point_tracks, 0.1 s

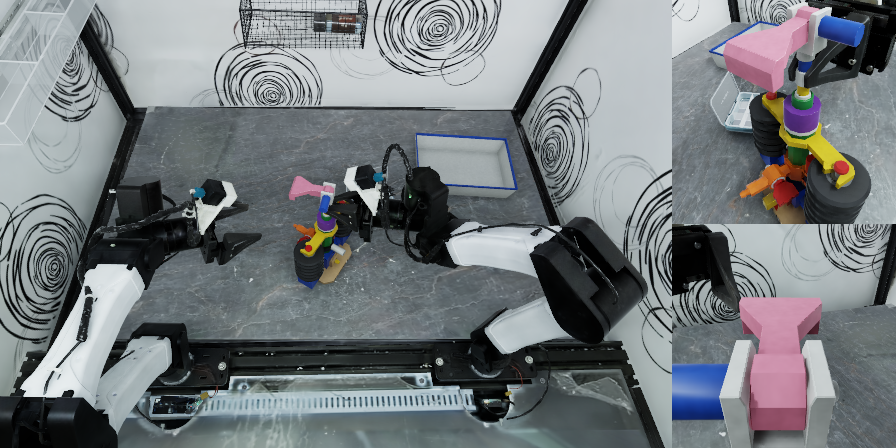R -13 -33 781, -98 -12 18, 20 -82 53, 15. L -162 -3 745, 85 -17 50, 43 78 -46, 65. Camera 860, 3 -53 -85
0: (391.9, 214.1, 0.759)
1: (327.3, 214.1, 0.771)
2: (331.2, 199.4, 0.790)
10: (179.3, 234.3, 0.685)
11: (255.4, 240.9, 0.726)
12: (240.1, 204.7, 0.765)

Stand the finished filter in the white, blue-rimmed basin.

0: (391.8, 214.0, 0.759)
1: (328.0, 211.2, 0.775)
2: (330.4, 202.2, 0.787)
10: (179.8, 234.7, 0.693)
11: (255.3, 239.7, 0.735)
12: (238.7, 204.2, 0.774)
